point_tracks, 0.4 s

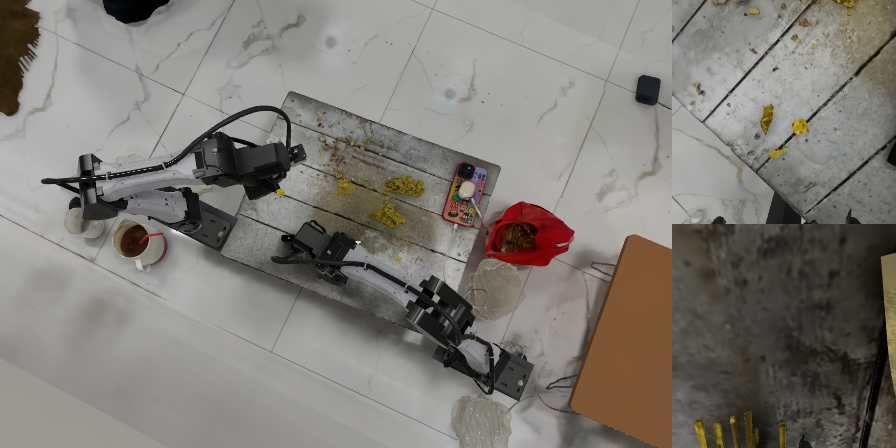R 5 104 1418, 0 18 98, 37 -91 17, 12. L -149 -108 1281, 24 -2 97, 38 92 -8, 50. Camera 1428, 0 -18 -98
0: (337.9, 261.0, 1.300)
1: (335.4, 272.9, 1.416)
2: (340.3, 260.8, 1.421)
10: (247.2, 171.1, 1.165)
11: (274.4, 189.3, 1.279)
12: (262.6, 160.3, 1.284)

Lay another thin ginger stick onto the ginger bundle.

0: (351.7, 261.7, 1.260)
1: (344.0, 270.8, 1.377)
2: (350.8, 260.3, 1.381)
10: (247.1, 171.1, 1.165)
11: (274.5, 189.4, 1.278)
12: (262.6, 160.2, 1.284)
